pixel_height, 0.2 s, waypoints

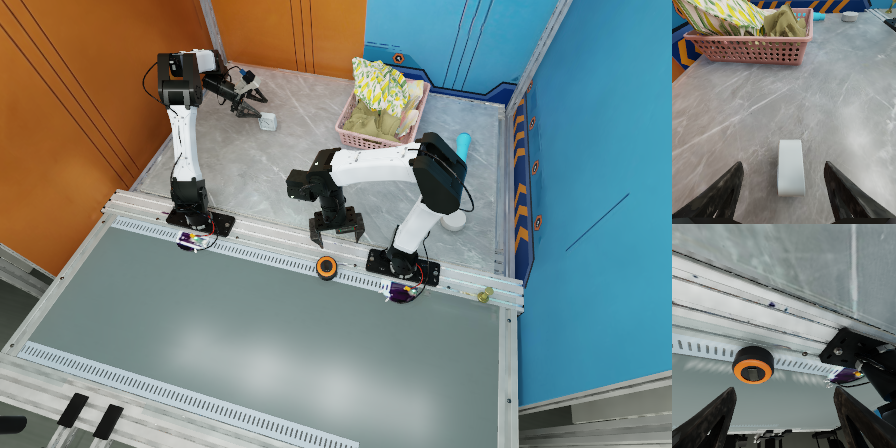R 5 806 464, 12 97 -21, 99 -9 12, 89. L -261 805 997, 86 49 -12, -16 4 -99, 74. Camera 888, 0 84 54, 100 0 0

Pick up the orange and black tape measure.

R332248093488523502501 L260107091492497500501
